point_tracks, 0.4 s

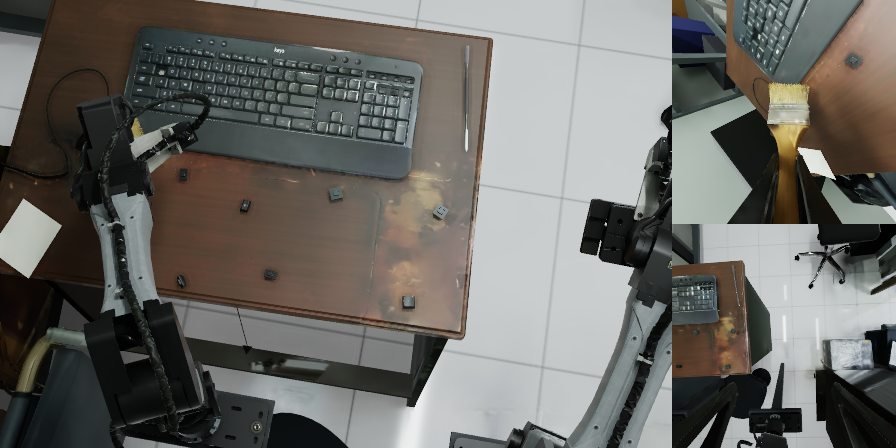R 353 6 1211, 8 -15 98, 98 19 -5, 93. L -313 -92 1427, -28 -20 94, 37 88 30, 21. Camera 1467, 0 -30 -95
0: (657.9, 247.1, 1.092)
1: (587.5, 220.1, 1.214)
2: (682.9, 238.8, 1.207)
10: (117.8, 171.4, 1.314)
11: (117.3, 171.1, 1.433)
12: (104.6, 144.9, 1.421)

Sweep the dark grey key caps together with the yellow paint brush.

10: (144.0, 148.2, 1.295)
11: (122.1, 166.1, 1.403)
12: (125.9, 152.2, 1.406)
